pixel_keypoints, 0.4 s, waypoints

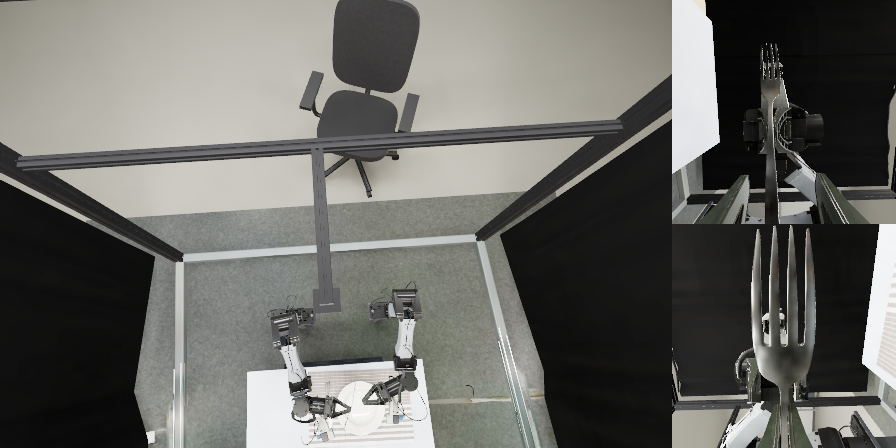R 44 691 1342, 99 11 -3, -1 31 95, 6. L 110 659 1339, -91 38 -14, 0 -33 -94, 48. Camera 1758, 0 -32 -95

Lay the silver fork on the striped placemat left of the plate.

R480770500512777504512775496 L557741508529765505528760513
